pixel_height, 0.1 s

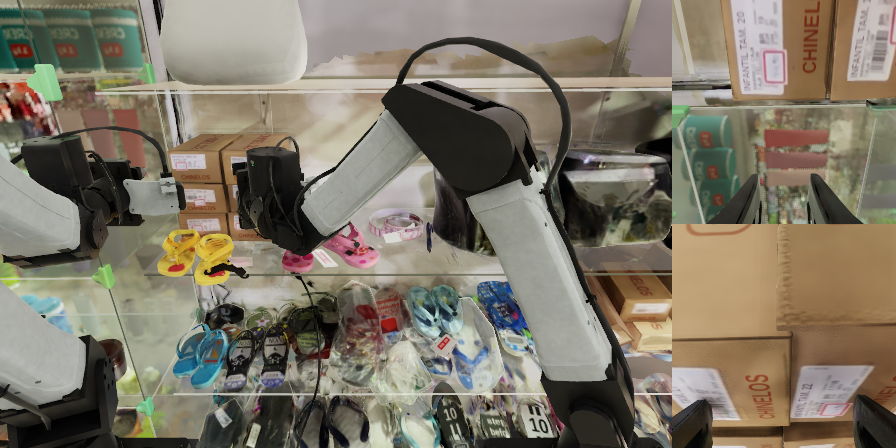R -166 209 652, -42 0 91, 0 100 0, 70. L -335 180 601, 0 1 100, -1 100 -1, 25. Camera 336, 0 41 91, 100 1 0

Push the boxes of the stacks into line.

R249187124499499498499 L141178157500500500499
